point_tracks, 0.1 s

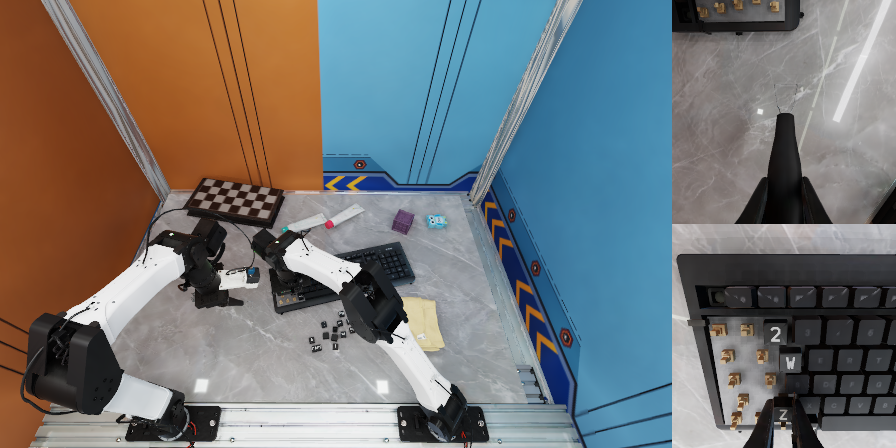R -125 188 941, -2 52 85, 97 -20 15, 14. L -285 190 825, 9 61 79, 23 76 -61, 23. Camera 885, 0 -64 -77
0: (288.2, 272.9, 0.839)
1: (286.6, 290.8, 0.939)
2: (298.3, 288.0, 0.944)
10: (203.7, 276.7, 0.730)
11: (223.4, 307.3, 0.812)
12: (223.0, 291.8, 0.838)

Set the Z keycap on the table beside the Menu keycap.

0: (288.9, 267.1, 0.811)
1: (285.7, 284.2, 0.913)
2: (296.7, 281.9, 0.918)
10: (203.8, 276.7, 0.730)
11: (223.3, 303.0, 0.819)
12: (223.1, 295.9, 0.831)
